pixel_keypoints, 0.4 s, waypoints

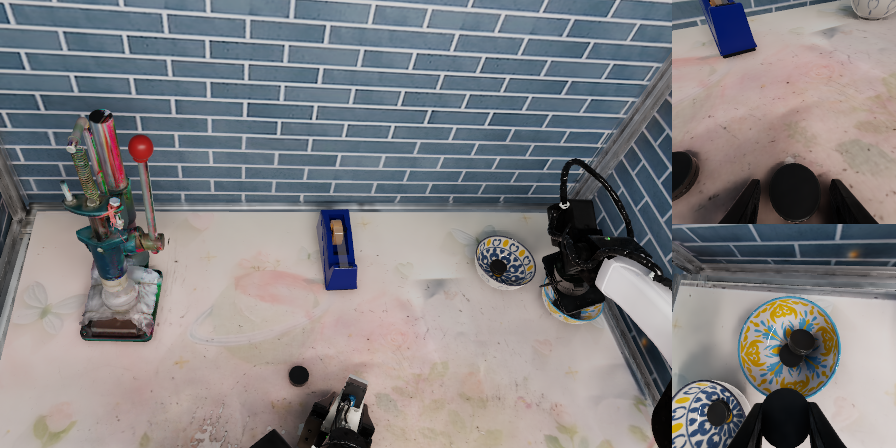R 421 115 993, 34 28 90, 27 89 -38, 33. L 18 297 901, 26 -38 89, 92 36 -12, 52. Camera 888, 14 -62 -77

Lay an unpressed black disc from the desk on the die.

R736575500729580498737611503 L491852500523778502500764498
